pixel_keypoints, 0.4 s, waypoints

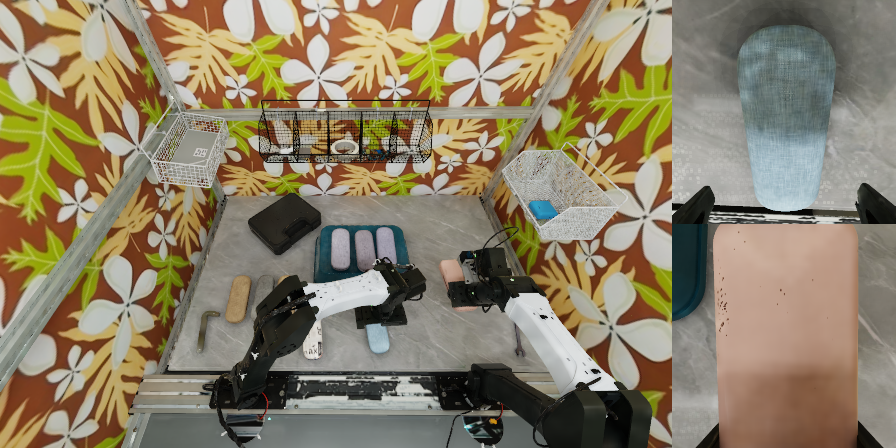R 367 207 807, -2 29 96, 100 -5 3, 67. L 120 284 794, 0 64 77, 100 -7 5, 88. Camera 864, -1 -64 -77

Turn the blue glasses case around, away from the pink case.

R645602500613606500635604500 L544634554558654548521660547
